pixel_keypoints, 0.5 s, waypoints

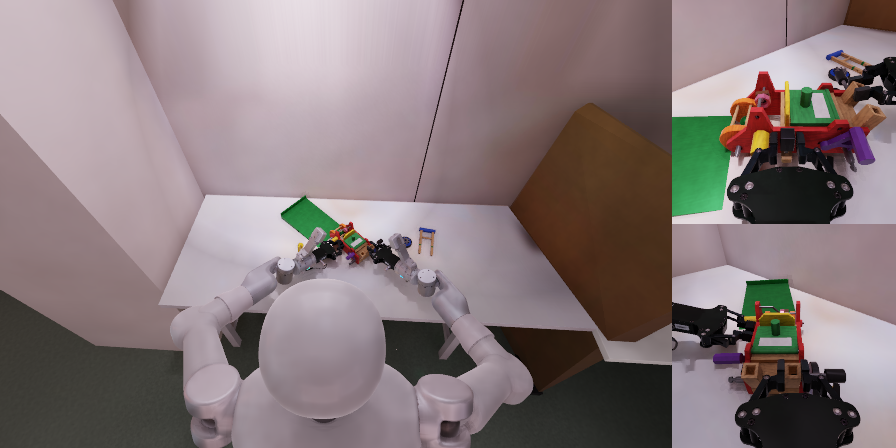R 139 90 1252, -64 -43 64, 75 -51 41, 18. L 11 83 1290, 74 -33 59, 65 59 -48, 22. Camera 1109, -1 -63 -78

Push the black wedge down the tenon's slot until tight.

R560559500534537502539533498 L473554481500539485495531479
